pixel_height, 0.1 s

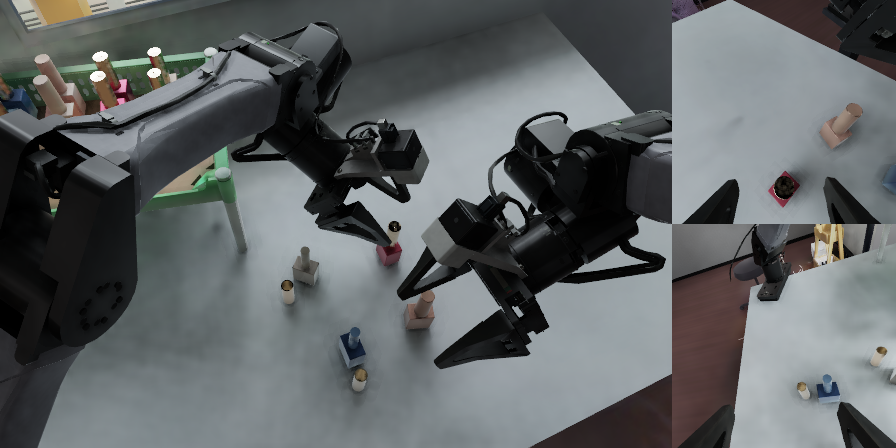R 99 468 166, -81 43 -40, -32 25 92, 76. L 80 530 317, 74 58 -34, -41 0 -91, 63. Camera 627, 3 87 50, 100 -3 0

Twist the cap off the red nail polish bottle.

R428321159500500500501 L393216094501500499482
